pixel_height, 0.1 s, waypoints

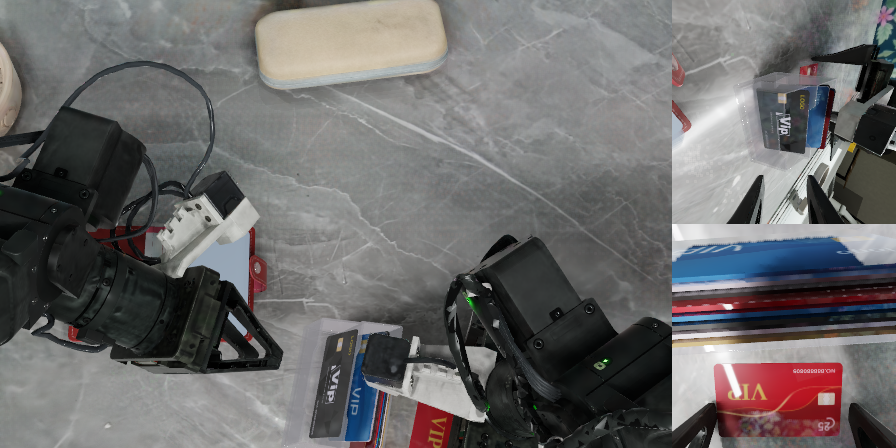R 106 739 114, -30 95 8, 24 0 97, 95. L -62 668 141, 74 64 -20, 62 -77 -15, 32. Camera 752, 0 94 35, 100 0 0

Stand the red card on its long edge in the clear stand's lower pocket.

R467410011499500500490 L253355084499500500501
